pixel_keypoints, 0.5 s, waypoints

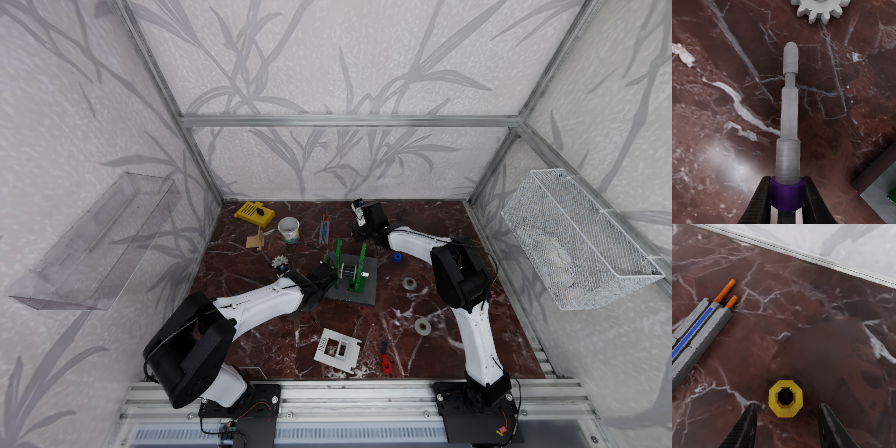R 85 16 948, -30 -8 95, 91 -32 26, 44. L -127 240 770, -30 29 91, 79 -46 40, 22. Camera 800, 0 -64 -77

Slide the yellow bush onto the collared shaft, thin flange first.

R532513536514512535526506531 L467612500465609497456617503
